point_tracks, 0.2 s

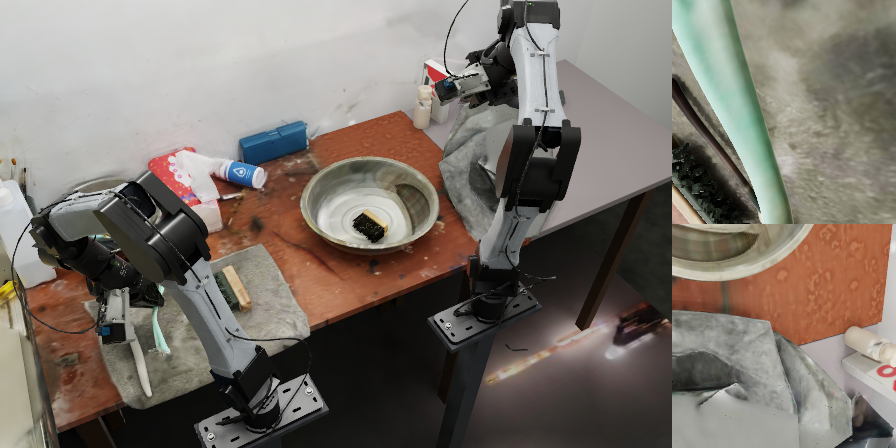R 254 -233 1213, -27 33 91, -37 -90 21, 21. L -323 140 1169, 49 53 70, -87 26 41, 9. Camera 1007, 0 -70 -71
0: (504.3, 63.9, 1.104)
1: (476.5, 108.7, 1.209)
2: (467.3, 89.8, 1.217)
10: (107.7, 270.1, 1.085)
11: (150.3, 303.6, 1.175)
12: (162.5, 300.2, 1.163)

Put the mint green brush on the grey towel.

0: (504.2, 63.9, 1.104)
1: (476.3, 108.7, 1.209)
2: (467.1, 89.7, 1.217)
10: (108.1, 280.9, 1.094)
11: (153.5, 311.3, 1.183)
12: (163.7, 307.0, 1.174)
